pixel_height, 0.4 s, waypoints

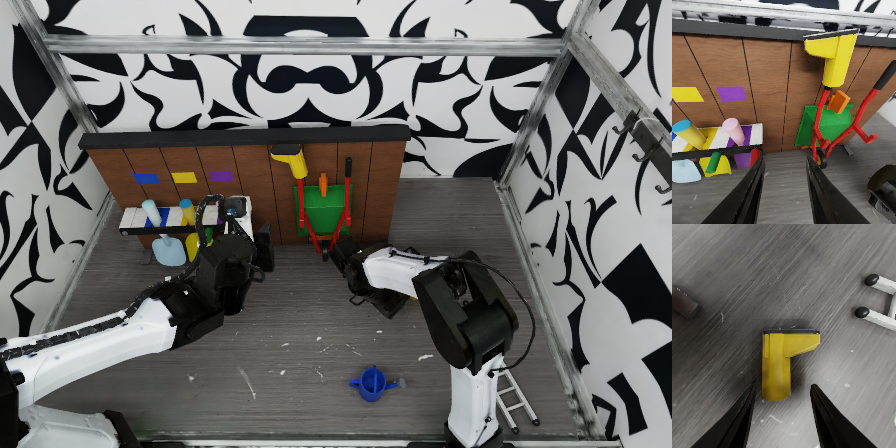R 144 841 465, 43 85 30, 64 -5 -77, 58. L -144 617 487, 10 25 96, 99 -8 -8, 45. Camera 870, 1 78 63, 100 -2 0

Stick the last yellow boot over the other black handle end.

R393287053492500515501 L234252224485487497499
